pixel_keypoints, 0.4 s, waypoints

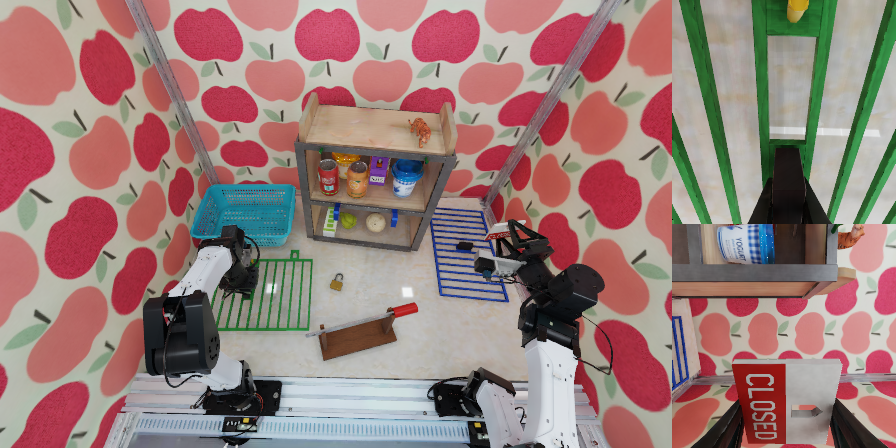R 406 21 655, -16 -78 60, -1 -61 -79, 61. L -277 203 855, 0 58 81, 100 -1 0, 17. Camera 867, 0 -62 -78

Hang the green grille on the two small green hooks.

R700581500665520476674506525 L394581427411593452405593451
